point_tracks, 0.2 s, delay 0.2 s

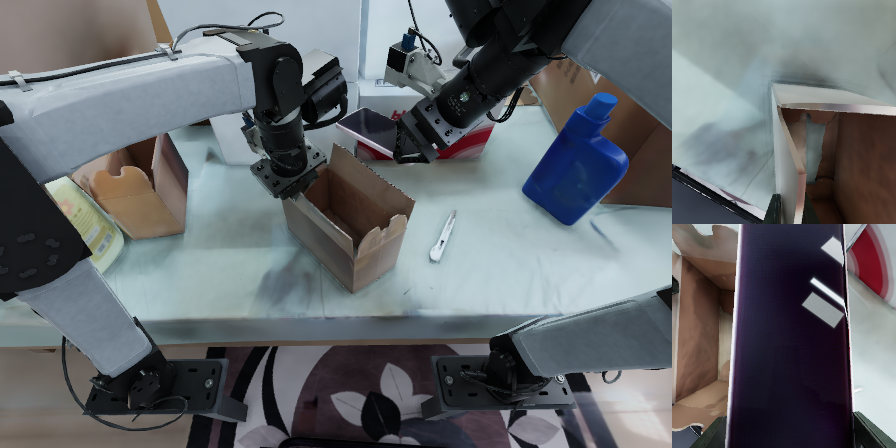R 122 -120 456, -32 27 91, 72 -55 42, 75. L -71 -54 529, 0 44 90, 74 -60 30, 12. Camera 557, -1 -60 -80
0: (474.7, 91.3, 0.347)
1: (396.3, 159.1, 0.436)
2: (434.8, 131.5, 0.476)
10: (285.5, 147.7, 0.421)
11: (303.0, 188.4, 0.534)
12: (288.7, 198.8, 0.524)

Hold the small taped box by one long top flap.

0: (446.7, 118.0, 0.325)
1: (381.3, 175.7, 0.425)
2: (406.8, 158.3, 0.446)
10: (266.3, 152.6, 0.409)
11: (299.4, 187.9, 0.520)
12: (285.7, 200.2, 0.516)
